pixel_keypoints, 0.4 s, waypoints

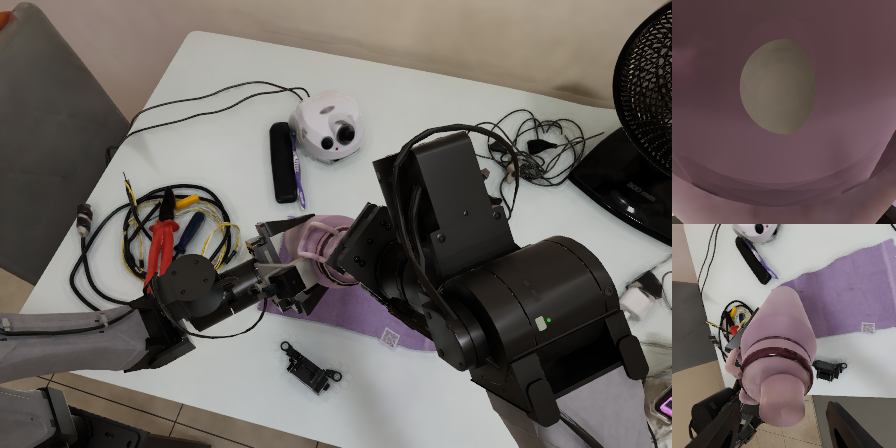R 35 38 475, -28 -2 96, 76 61 23, 63. L -23 34 641, 86 -42 28, 39 91 15, 89. Camera 772, 0 -46 -89

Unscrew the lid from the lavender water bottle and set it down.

R572580514497517514557591512 L405592501492566497472502506
